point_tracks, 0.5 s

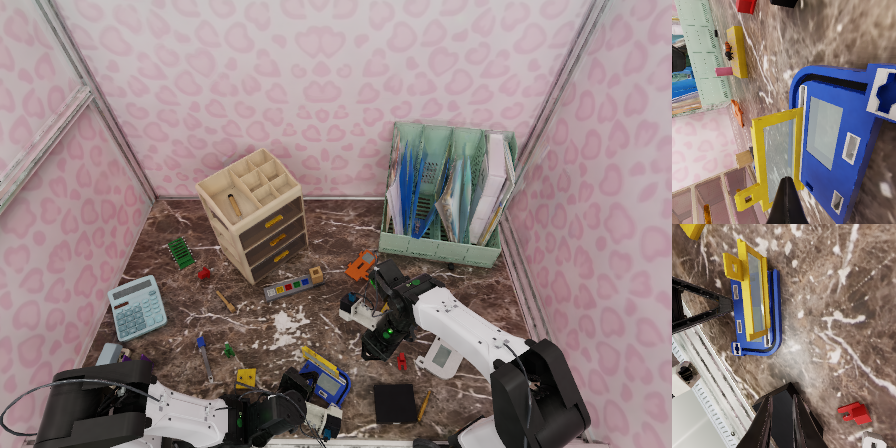R 72 280 813, -39 68 62, 57 -36 74, 19. L -51 342 832, 50 -18 85, -30 88 37, 0. Camera 912, -1 -63 -77
0: (395.6, 324.0, 0.738)
1: (364.3, 357.7, 0.799)
2: (373.1, 346.9, 0.827)
10: (279.4, 409.5, 0.731)
11: (311.8, 380.1, 0.836)
12: (314.3, 373.7, 0.829)

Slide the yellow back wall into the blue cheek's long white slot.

0: (348.0, 320.3, 0.746)
1: (332.5, 356.7, 0.813)
2: (344.4, 346.2, 0.836)
10: (279.2, 409.5, 0.731)
11: (311.6, 380.2, 0.837)
12: (314.1, 373.7, 0.829)
